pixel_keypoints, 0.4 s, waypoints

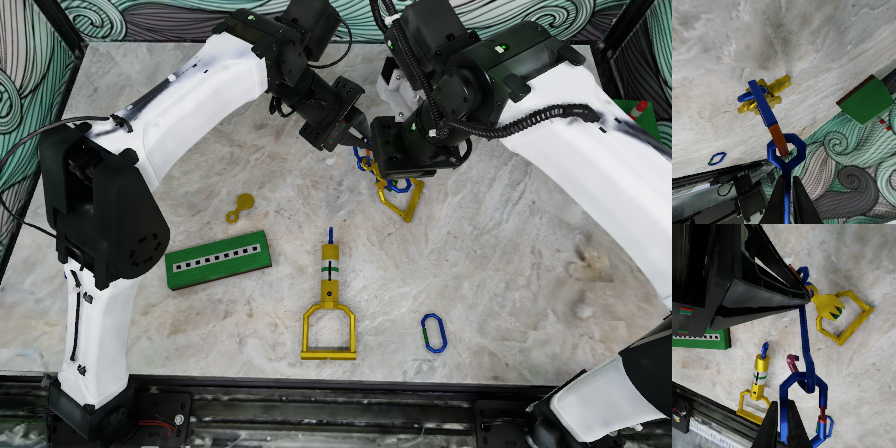R 71 -75 575, -30 24 92, 94 -10 33, 6. L 47 -124 659, 68 40 62, 60 -78 -16, 6. Camera 698, -2 -42 -91

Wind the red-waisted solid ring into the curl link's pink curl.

R601361505549424504563423501 L474312505533371508525386506
